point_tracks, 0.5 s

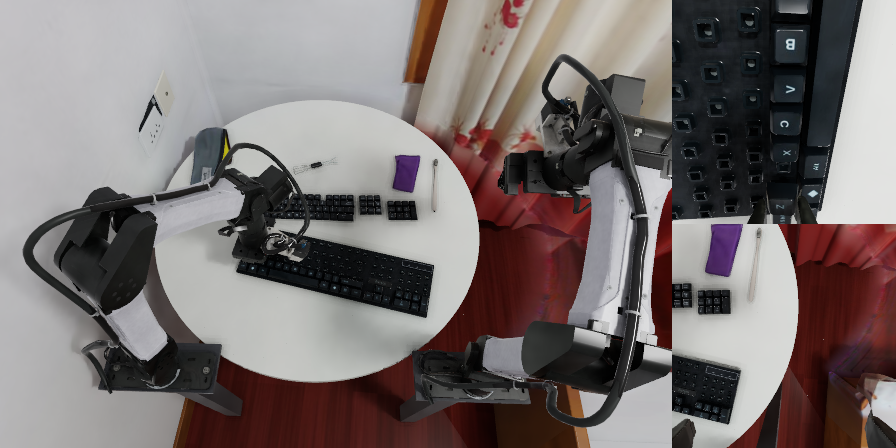R 332 -70 696, -2 7 100, 100 3 2, 92. L -170 70 905, -3 52 86, -19 84 -51, 15. Camera 869, 2 -50 -86
0: (572.5, 168.8, 0.576)
1: (497.8, 181.9, 0.695)
2: (562.5, 184.2, 0.697)
10: (251.5, 227.9, 0.802)
11: (257.4, 262.2, 0.896)
12: (261.9, 248.5, 0.914)

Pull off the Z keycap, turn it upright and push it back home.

0: (572.5, 168.8, 0.576)
1: (497.8, 181.8, 0.695)
2: (562.5, 184.1, 0.697)
10: (251.7, 228.6, 0.802)
11: (257.5, 261.5, 0.898)
12: (261.5, 249.9, 0.913)
